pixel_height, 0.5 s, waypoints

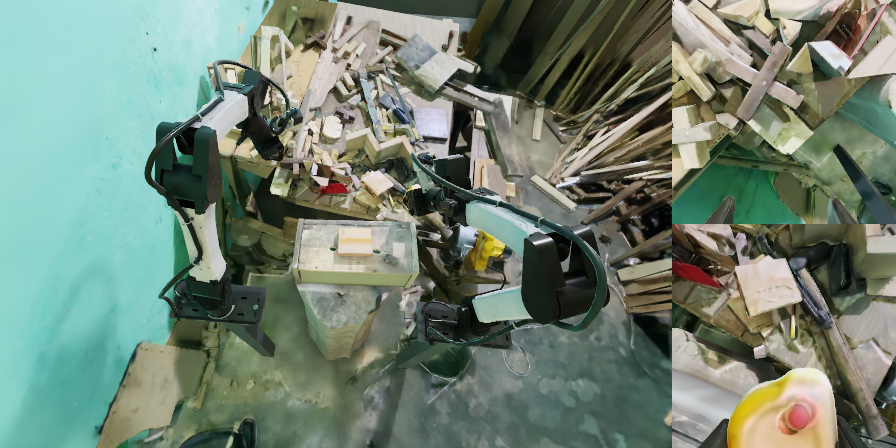R 226 813 495, -25 80 54, 94 7 33, 55. L -157 799 638, 24 95 18, 49 4 -87, 50. Camera 1020, 2 89 46, 100 -2 0

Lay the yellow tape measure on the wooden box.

R406220204504538498494 L257132213503484488499
